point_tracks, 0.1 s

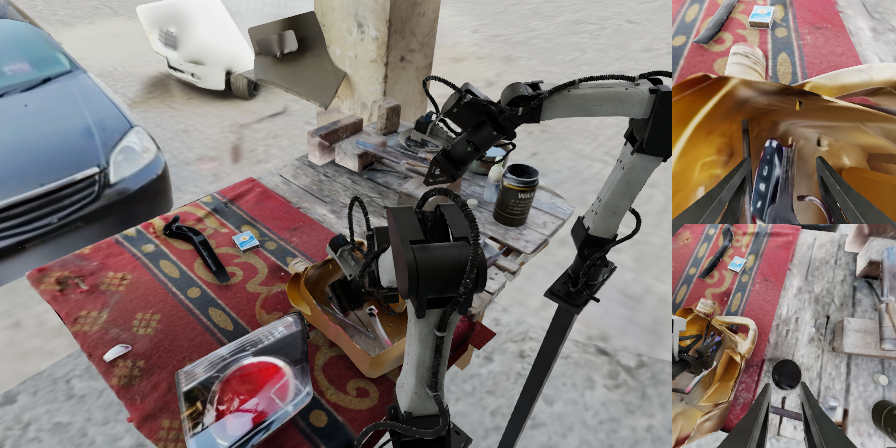R 212 -102 1014, -51 47 72, 52 -50 69, 29. L 13 144 998, -47 22 85, 76 -39 52, 66. Camera 758, 0 -80 -60
0: (470.6, 146.1, 0.927)
1: (427.1, 182.8, 0.996)
2: (435.5, 173.3, 1.031)
10: (371.7, 284.0, 0.895)
11: (356.5, 280.9, 1.020)
12: (326.9, 299.2, 0.975)

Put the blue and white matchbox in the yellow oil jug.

0: (470.7, 147.0, 0.929)
1: (427.7, 183.9, 0.999)
2: (436.1, 174.2, 1.033)
10: (372.3, 285.0, 0.894)
11: (357.0, 282.0, 1.018)
12: (327.2, 300.6, 0.973)
